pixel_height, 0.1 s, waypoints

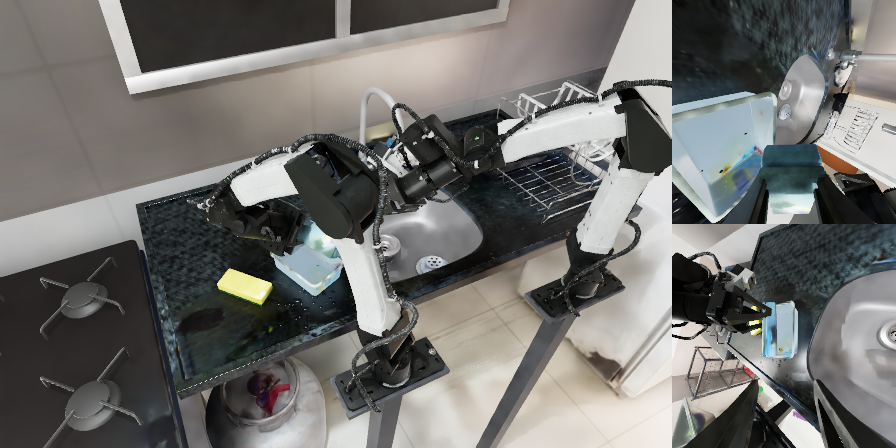R 79 623 701, -73 68 6, 56 54 63, 57. L -67 691 709, 55 65 52, 38 -75 54, 40. Camera 794, 0 69 73, 100 0 0

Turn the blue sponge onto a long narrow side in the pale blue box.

R362212171500502505499 L308226119508501496495
